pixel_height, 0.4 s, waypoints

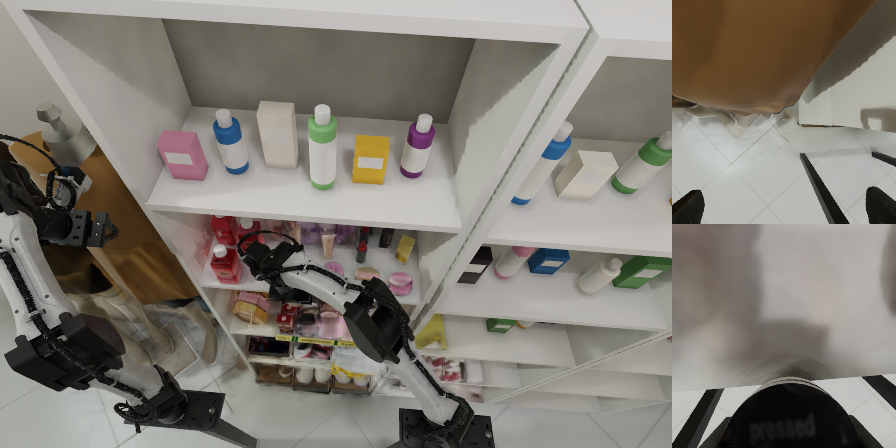R -83 925 405, 10 98 17, 99 -8 -12, 61. L -493 653 426, 6 88 47, 100 -2 -9, 94. Camera 1315, 2 82 57, 100 -2 0

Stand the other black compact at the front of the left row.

R293290402503495508497 L091230662
